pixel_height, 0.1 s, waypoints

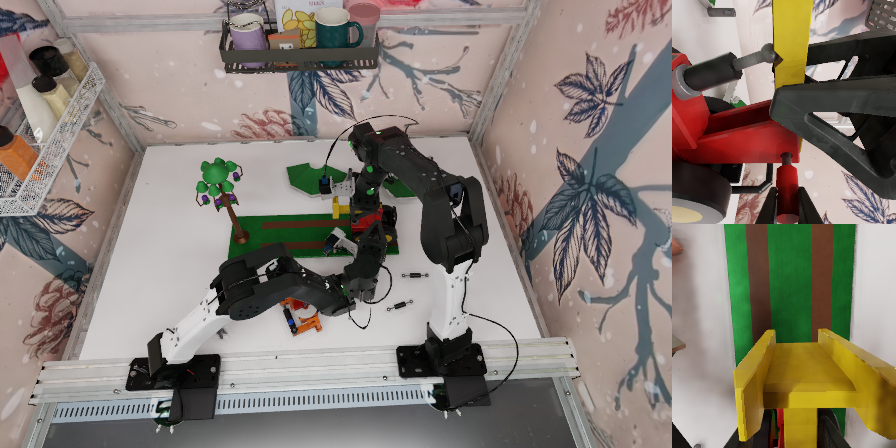R 53 766 553, -25 97 -2, -2 2 100, 41. L 107 769 508, 24 -1 97, 0 -100 -1, 13. Camera 893, 0 83 55, 100 0 0

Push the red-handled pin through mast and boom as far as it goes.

R355209130502500500499 L374222124499501500490
